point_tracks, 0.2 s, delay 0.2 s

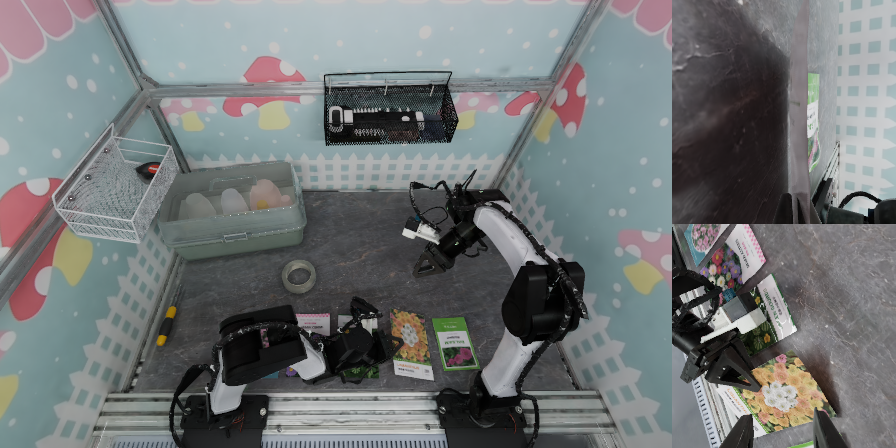R 212 118 799, -62 64 45, 40 -24 89, 33. L 164 313 822, 86 -1 50, 41 -57 -71, 4. Camera 881, 0 -63 -78
0: (456.3, 241.2, 0.745)
1: (417.3, 274.2, 0.776)
2: (420.7, 266.6, 0.823)
10: (360.7, 353.0, 0.762)
11: (400.8, 341.8, 0.814)
12: (395.8, 344.6, 0.831)

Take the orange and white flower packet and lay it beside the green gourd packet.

0: (456.2, 241.2, 0.745)
1: (417.2, 274.2, 0.776)
2: (420.7, 266.6, 0.823)
10: (362.6, 352.3, 0.766)
11: (401.7, 339.9, 0.820)
12: (397.6, 342.3, 0.835)
